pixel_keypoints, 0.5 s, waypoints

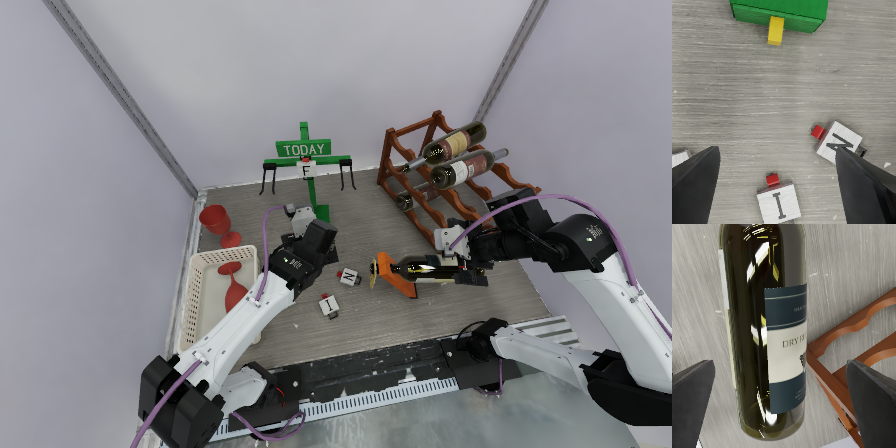R 281 80 613, -51 25 82, 2 -95 30, 87. L -62 79 718, -7 -23 97, 98 -21 2, 74. Camera 824, -1 -54 -84

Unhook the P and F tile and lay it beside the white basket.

R669538500619586498614516502 L473539465489485427458490430
